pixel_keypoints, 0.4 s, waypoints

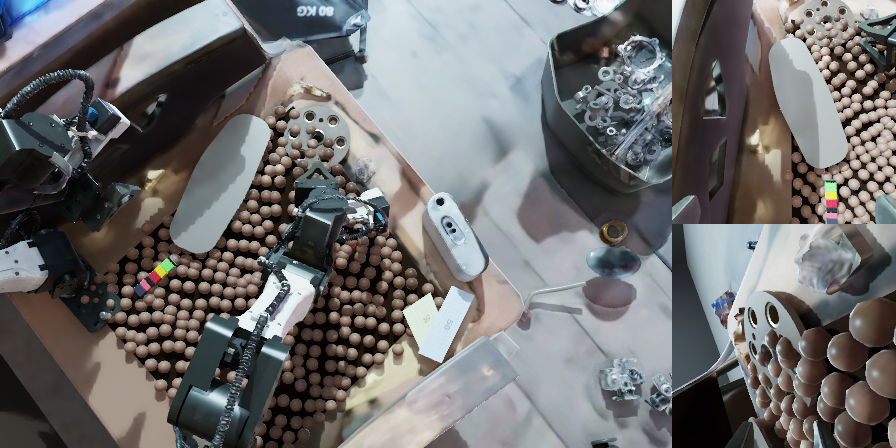R -29 -77 1110, 2 -68 73, -2 73 68, 32. L -299 -74 883, 41 -20 89, 69 70 -15, 93. Camera 1123, 0 -21 -98

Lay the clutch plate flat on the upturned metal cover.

R476510555479424554479455549 L201436499303463499246370500
